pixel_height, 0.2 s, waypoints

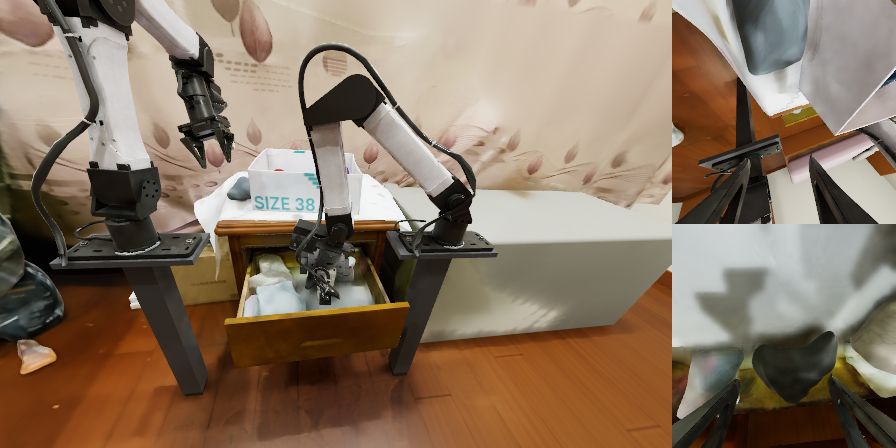R -10 475 556, -14 85 50, -99 -10 -11, 91. L -288 169 589, 31 88 -36, 95 -32 3, 59. Camera 548, 3 49 87, 100 -7 0

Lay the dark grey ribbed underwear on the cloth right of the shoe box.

R318273059497499501501 L215160379500500500501
